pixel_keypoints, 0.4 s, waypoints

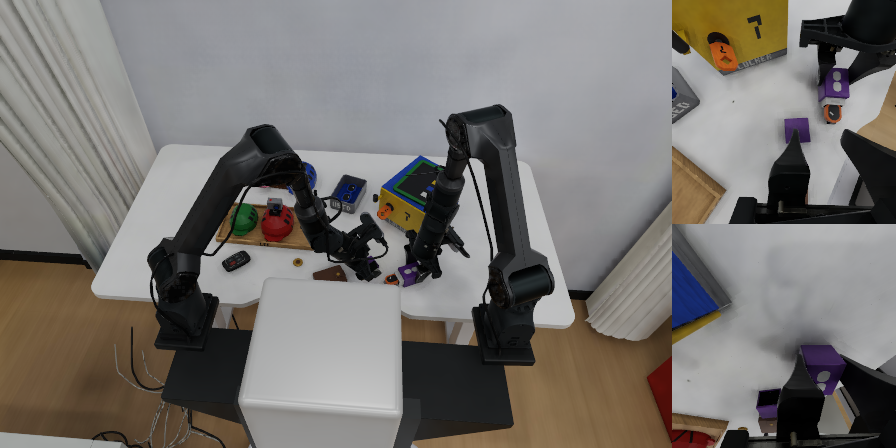R 201 121 1182, -15 71 69, 36 69 -63, 42. L 84 98 1146, 54 36 77, 43 67 -61, 58. Camera 983, 0 -67 -74

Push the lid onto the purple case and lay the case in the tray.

R593523501577568490582576513 L501536517538570515520535517
